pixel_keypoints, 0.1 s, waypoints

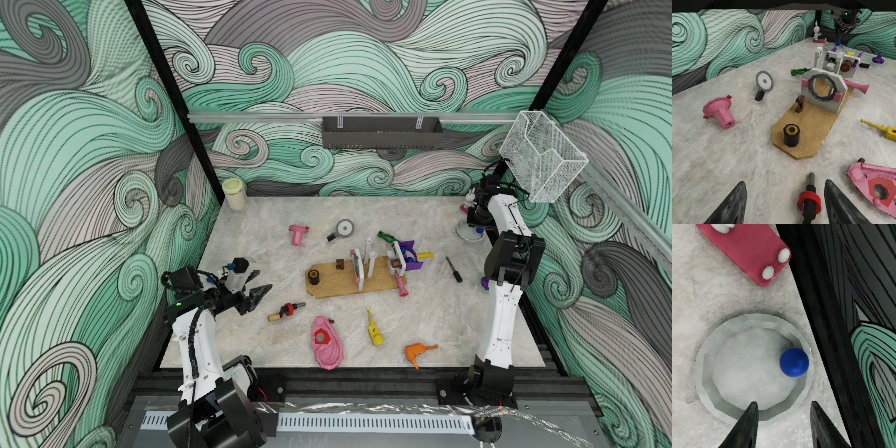R 546 9 1041, 29 40 87, 92 15 -38, 37. L -202 154 745, 67 -26 69, 69 54 -47, 58. Camera 861, 0 -65 -76

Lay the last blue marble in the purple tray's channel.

R649481500635499503655503496 L384614500436600496418570502
